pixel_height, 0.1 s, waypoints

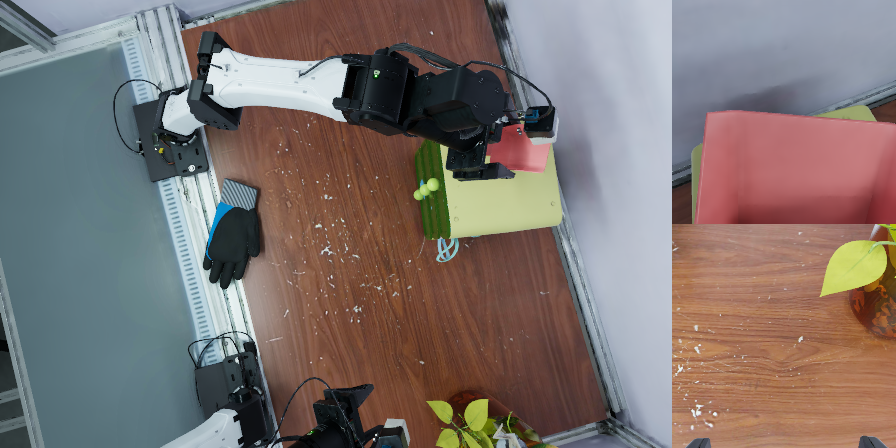R 53 672 -261, 67 71 18, 26 1 -97, 61. L 252 594 146, 85 52 -14, -17 1 -99, 68. Camera 915, -1 100 6, 100 1 0

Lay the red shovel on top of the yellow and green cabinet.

R372410243499501500501 L523165290498504494496
